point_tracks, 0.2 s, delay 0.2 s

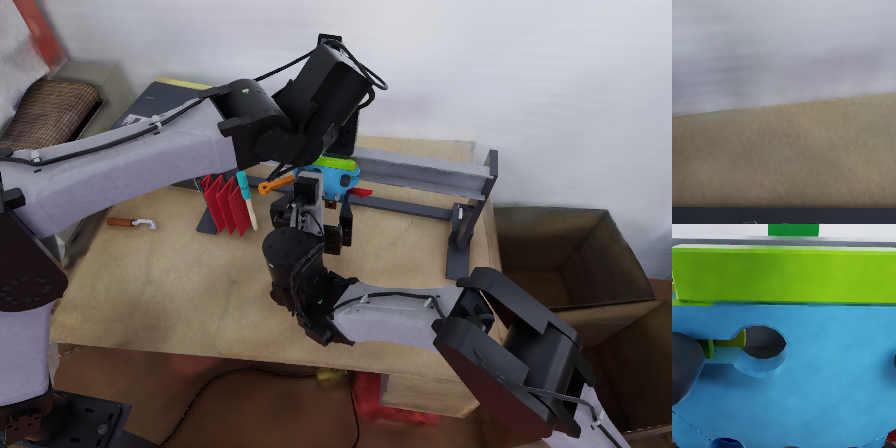R -25 -45 689, 20 -78 60, 98 15 -13, 81. L -7 -162 636, 18 -37 91, 98 18 -12, 24. Camera 673, 0 -58 -81
0: (302.8, 256.4, 0.617)
1: (291.6, 192.8, 0.695)
2: (350.5, 201.3, 0.682)
10: (313.6, 131.3, 0.527)
11: (345.3, 120.8, 0.634)
12: (317.5, 116.5, 0.639)

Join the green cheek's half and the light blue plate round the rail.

0: (303.2, 257.2, 0.616)
1: (288.7, 193.0, 0.695)
2: (354.4, 202.6, 0.680)
10: (315.1, 132.0, 0.525)
11: (342.1, 121.8, 0.634)
12: (322.8, 118.7, 0.637)
